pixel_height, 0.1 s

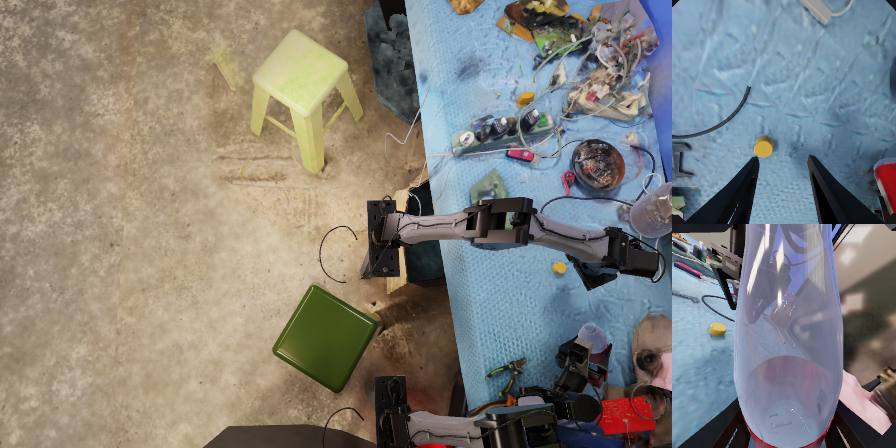R 618 1198 -17, 60 8 79, 68 -56 -47, 60. L 620 1213 159, 25 97 -3, 39 -13 -91, 54. Camera 1290, 0 97 22, 100 0 0

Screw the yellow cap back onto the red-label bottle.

R595342092500500500493 L570267056501493518501
